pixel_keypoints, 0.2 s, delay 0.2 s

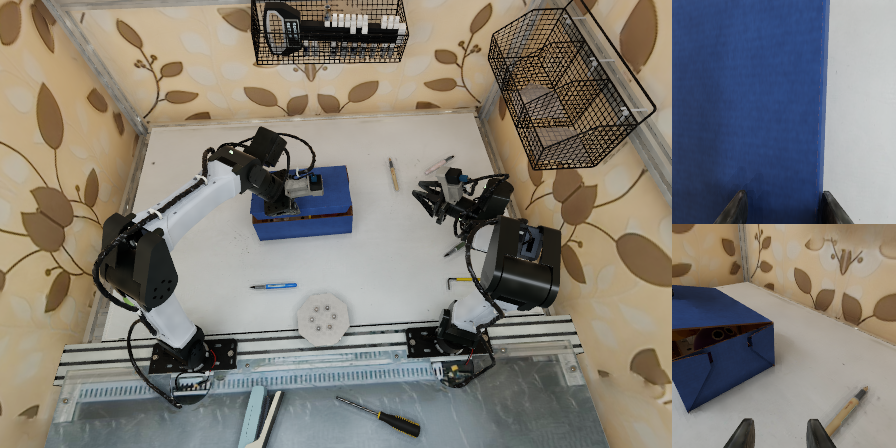R 214 -88 891, -81 -45 37, 58 -72 38, 30. L -103 -50 876, 41 28 87, 11 93 -35, 43. Camera 889, -1 -48 -88

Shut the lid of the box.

R627479500577461498589438502 L437445515466482516465451509
